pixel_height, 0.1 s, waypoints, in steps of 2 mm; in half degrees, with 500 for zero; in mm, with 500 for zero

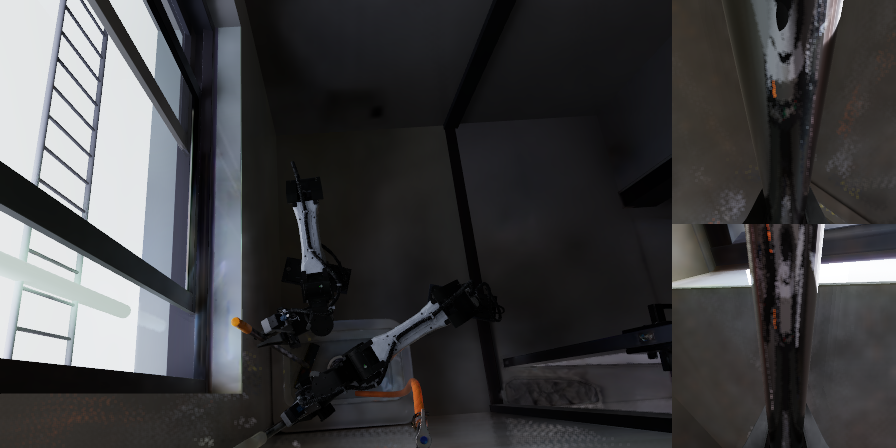R -192 1243 127, -91 13 -40, -39 9 92, 16. L -104 1249 -56, -69 46 -56, -61 3 79, 16. Camera 2117, 0 94 34, 100 0 0

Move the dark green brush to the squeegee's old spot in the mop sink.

R261343429501498501484 L293419433499501502484
